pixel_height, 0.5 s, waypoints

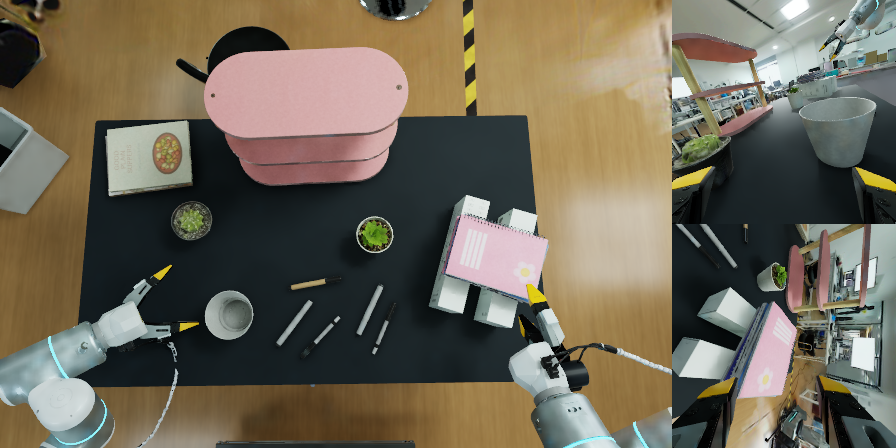R 384 951 12, -15 61 77, -12 -79 60, 89. L -368 1142 37, 82 33 47, 41 24 -88, 139. Camera 1207, 0 98 18, 100 0 0

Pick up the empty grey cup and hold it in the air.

R526303256500500500501 L205327084483502471501
